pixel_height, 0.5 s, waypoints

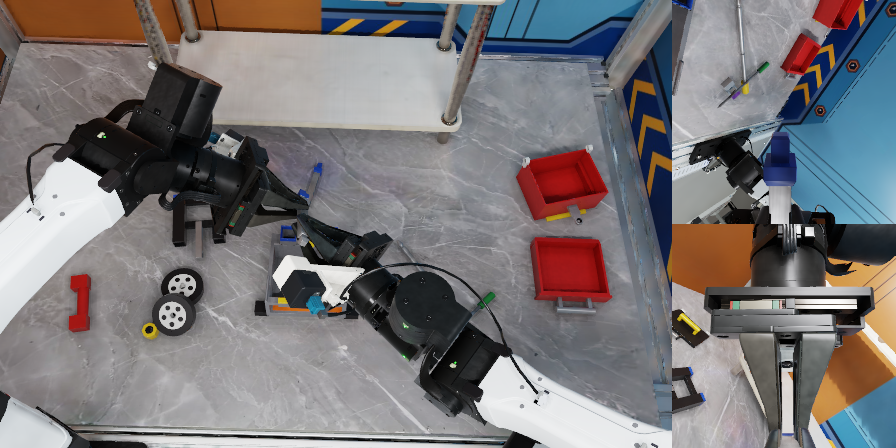R -23 624 297, -70 0 71, 50 -72 48, 10. L -34 639 331, 82 57 -2, 50 -71 49, 10. Camera 890, 2 90 43, 100 -2 0

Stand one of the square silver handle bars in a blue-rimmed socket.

R304228266499500500490 L297207251500500500514
